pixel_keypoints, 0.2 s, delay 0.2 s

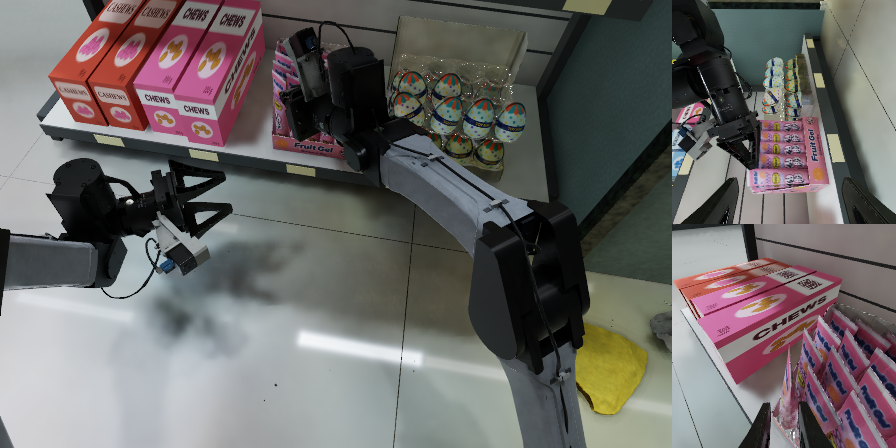R -74 -209 732, -60 -45 66, 78 -49 38, 21. L -176 -45 695, 94 -25 25, -7 57 82, 76. Camera 641, 4 -56 -83

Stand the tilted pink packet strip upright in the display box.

R529352427465320428490303431 L305484500390484503382423498
